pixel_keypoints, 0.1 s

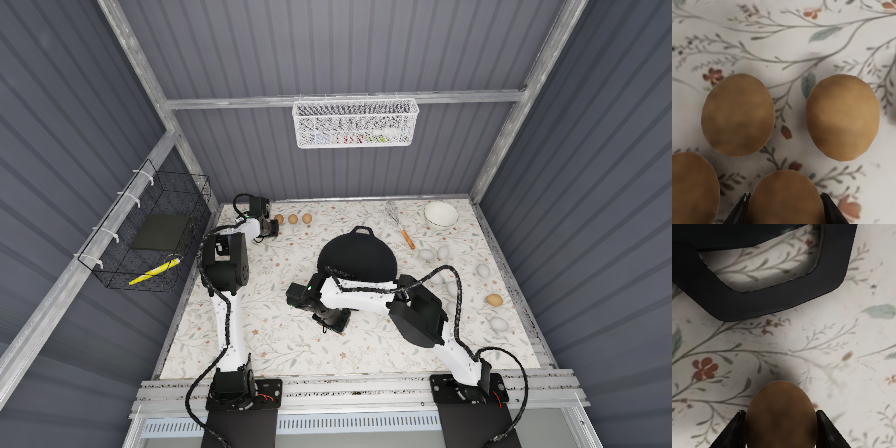R 7 312 861, 24 57 78, 86 25 -44, 41. L -270 24 1119, -1 9 100, 100 -3 2, 41. Camera 890, -2 -64 -77

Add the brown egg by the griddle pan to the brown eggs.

R491630505495643503509652508 L427504503440506502429507503
